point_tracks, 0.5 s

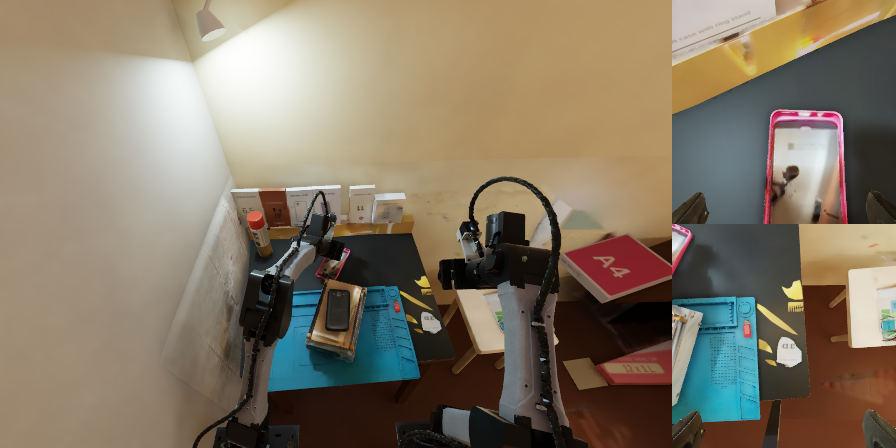R 298 125 671, -1 25 97, 100 -3 2, 93. L -27 84 1031, 23 10 97, 93 26 -25, 92. Camera 899, -1 -69 -73
0: (487.3, 271.9, 0.555)
1: (437.1, 277.0, 0.670)
2: (484.2, 275.5, 0.672)
10: (319.3, 246.1, 0.915)
11: (343.1, 251.2, 1.017)
12: (314.8, 242.5, 1.045)

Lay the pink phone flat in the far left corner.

10: (322.8, 251.1, 0.934)
11: (345.9, 259.4, 1.032)
12: (318.4, 249.7, 1.065)
